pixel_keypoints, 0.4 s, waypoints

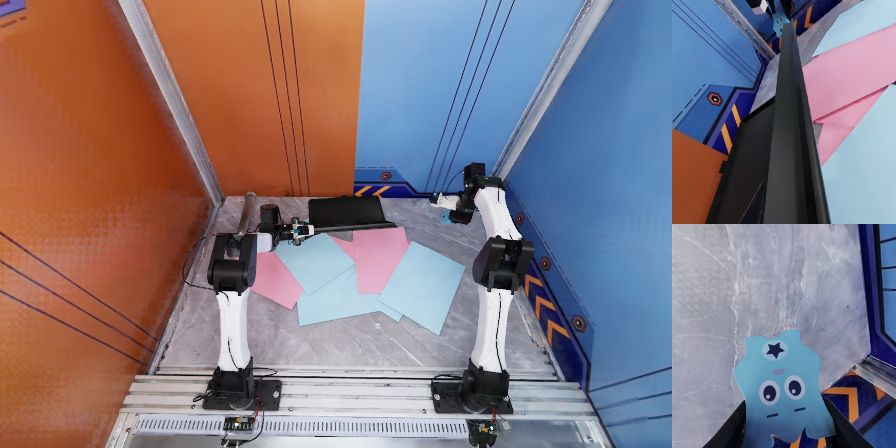R 440 -33 1019, 9 30 95, 38 -89 25, 49. L -68 21 1018, 94 -7 33, 8 100 -2, 20. Camera 873, 0 -65 -76

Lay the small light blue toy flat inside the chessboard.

R623460487602482496610463490 L452515496485519491484507491
